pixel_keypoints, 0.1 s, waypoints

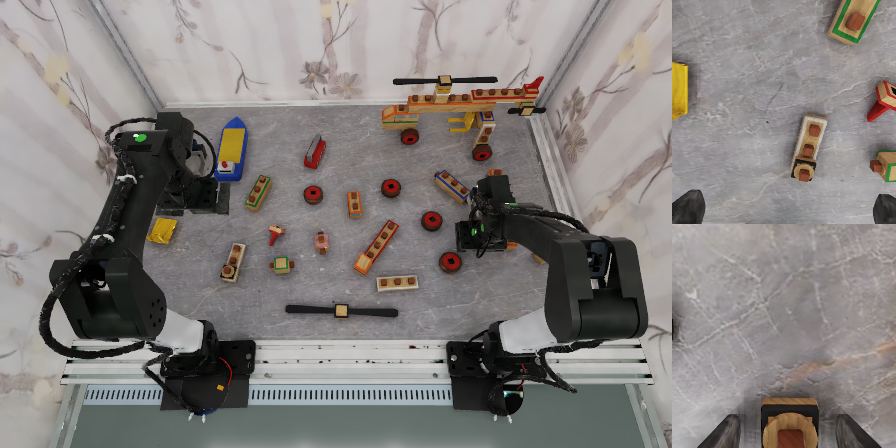R 331 44 943, 3 22 97, 100 -1 -3, 58. L -284 -29 824, 2 36 93, 100 -2 -1, 96. Camera 879, -2 -47 -88

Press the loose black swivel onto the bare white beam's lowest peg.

R652511500620527500649526500 L347442500395479500342481500
